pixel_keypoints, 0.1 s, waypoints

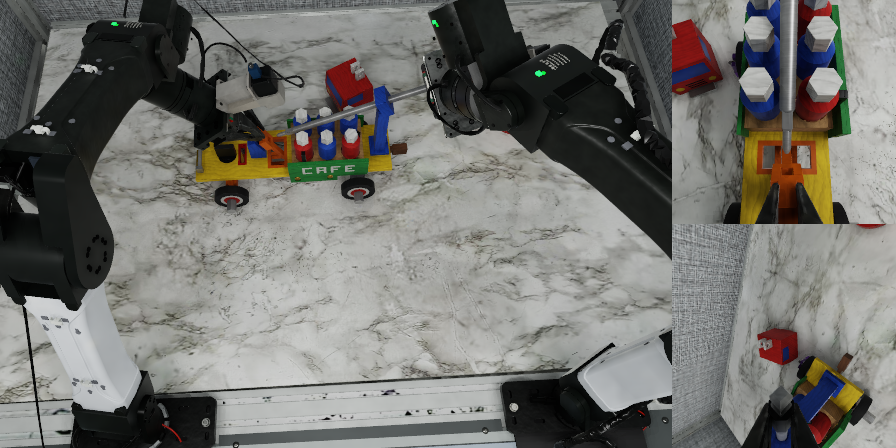R 139 -186 681, -10 -32 94, 34 88 33, 14. L -120 -139 773, 64 25 73, 7 92 -38, 11. Camera 790, -1 -38 -93

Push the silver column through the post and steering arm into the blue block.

R628303514594284516599306509 L354312501421372503421355497
